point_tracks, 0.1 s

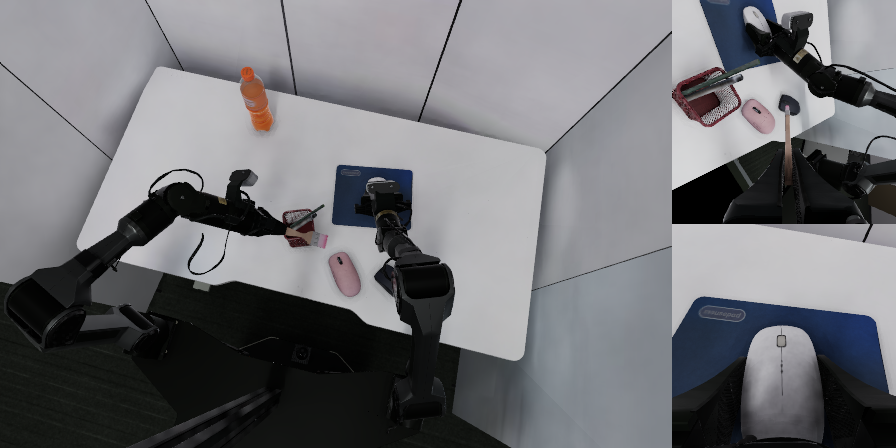R 117 -84 1158, -6 -55 83, 100 -8 2, 57. L -119 9 885, 75 24 62, 63 7 -78, 5. Camera 1105, 0 -29 -96
0: (385.8, 216.6, 1.058)
1: (364.6, 194.1, 1.157)
2: (392.9, 192.0, 1.159)
10: (226.7, 213.9, 0.811)
11: (282.1, 228.8, 0.876)
12: (275.7, 228.0, 0.895)

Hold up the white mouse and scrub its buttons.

0: (386.4, 216.7, 1.047)
1: (372.3, 193.3, 1.146)
2: (386.1, 192.3, 1.147)
10: (226.7, 214.0, 0.811)
11: (281.4, 228.8, 0.878)
12: (276.4, 228.0, 0.893)
